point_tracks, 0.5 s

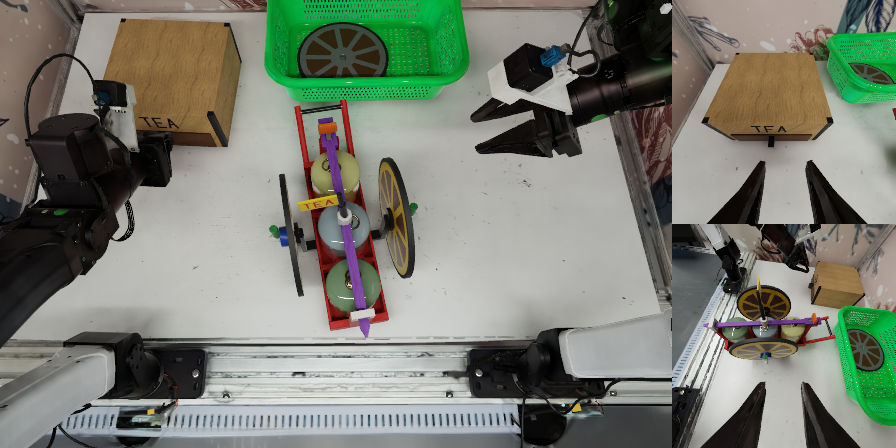R 180 -111 496, -76 22 61, -7 -96 26, 34. L -289 -133 651, 5 -59 81, 100 5 -3, 39. Camera 700, 0 -34 -94
0: (600.7, 89.5, 0.423)
1: (489.4, 152.0, 0.489)
2: (481.9, 111.6, 0.503)
10: (116.0, 177.1, 0.554)
11: (171.4, 140.4, 0.650)
12: (134.4, 138.6, 0.651)

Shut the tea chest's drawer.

0: (598.1, 89.8, 0.426)
1: (487.8, 152.9, 0.489)
2: (479.7, 112.9, 0.504)
10: (108.1, 181.4, 0.538)
11: (168.1, 149.2, 0.639)
12: (130.2, 147.2, 0.642)
